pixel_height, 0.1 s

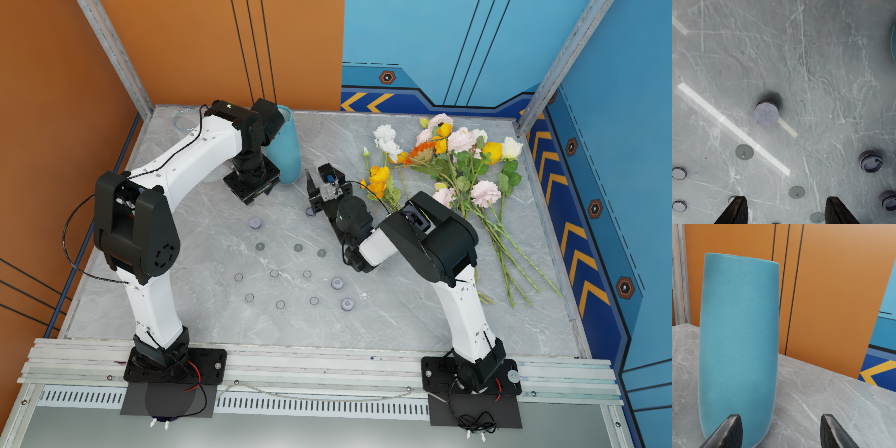R -28 709 568, -41 -9 91, 91 -13 40, 45. L -162 711 490, -3 100 7, 72 -3 69, 44. Camera 837, 2 86 51, 100 -2 0

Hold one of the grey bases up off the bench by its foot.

R321169158501487503499 L253200111500513498501
